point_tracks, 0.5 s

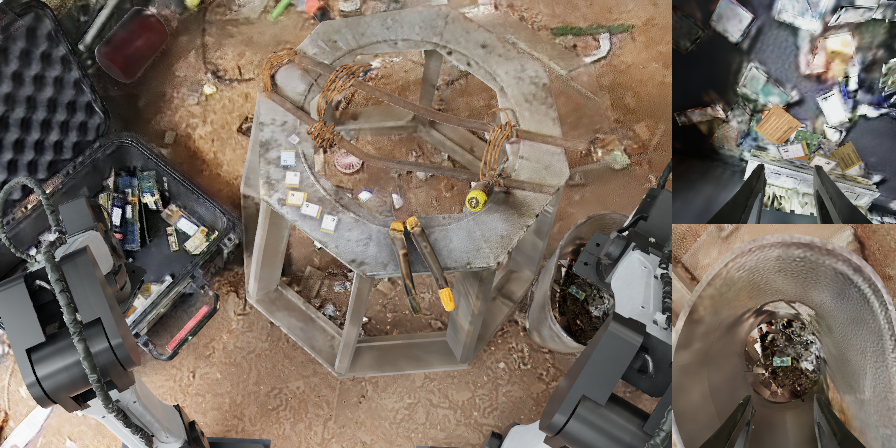R 405 71 1003, 20 10 98, 83 51 -22, 45. L -348 134 1066, -16 42 89, 36 -82 45, 36. Camera 1096, 0 -39 -92
0: (622.5, 268.0, 0.886)
1: (585.0, 259.7, 1.010)
2: (624.5, 282.3, 0.996)
10: (107.9, 282.1, 0.959)
11: (127.6, 292.5, 1.079)
12: (110.0, 322.8, 1.054)

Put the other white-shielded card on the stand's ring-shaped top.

0: (652.0, 243.3, 0.801)
1: (607.0, 237.2, 0.925)
2: (650.8, 261.8, 0.910)
10: (108.3, 282.8, 0.968)
11: (127.5, 292.3, 1.088)
12: (110.7, 323.2, 1.063)
